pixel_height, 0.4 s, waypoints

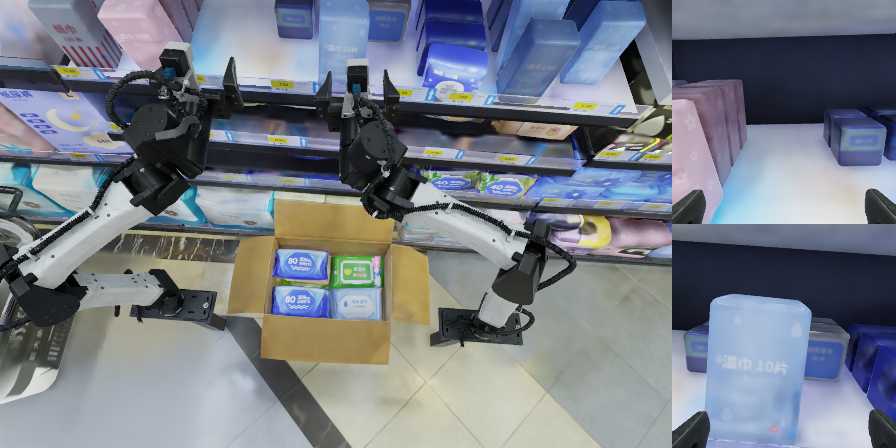R 45 482 487, 2 -15 99, 100 -7 -3, 93. L -223 469 506, 7 -18 98, 100 2 -7, 93. Camera 966, 1 92 39, 100 -2 0

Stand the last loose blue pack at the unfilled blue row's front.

R339072498505505506501 L203062499500500500501
